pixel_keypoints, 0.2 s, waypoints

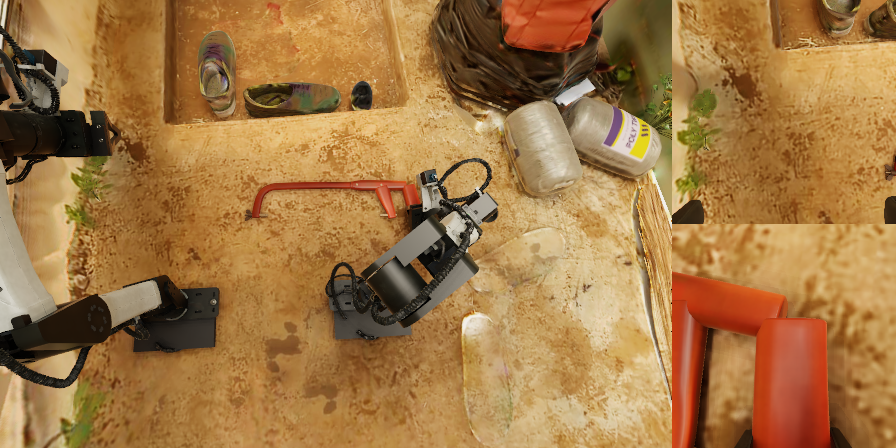R 204 -40 879, -23 -32 92, 96 -20 18, 36. L -425 -152 584, -5 -24 97, 100 -3 4, 94. Camera 853, 3 -25 -97

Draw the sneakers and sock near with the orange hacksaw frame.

R603500502576481507583479500 L195366500
